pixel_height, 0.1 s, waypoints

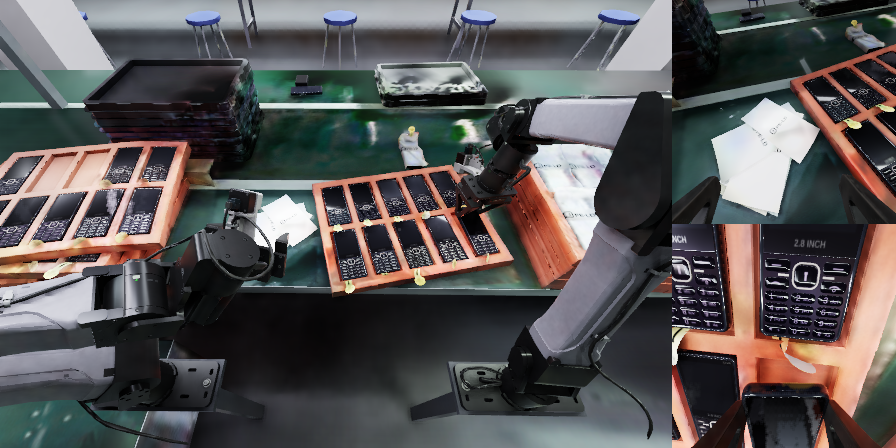R 315 500 425, -12 99 3, 97 11 23, 55. L -139 410 296, 18 42 89, 97 7 -23, 89. Camera 557, 0 79 61, 100 1 0

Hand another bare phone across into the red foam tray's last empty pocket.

R476216048502499495493 L262233147500500500501
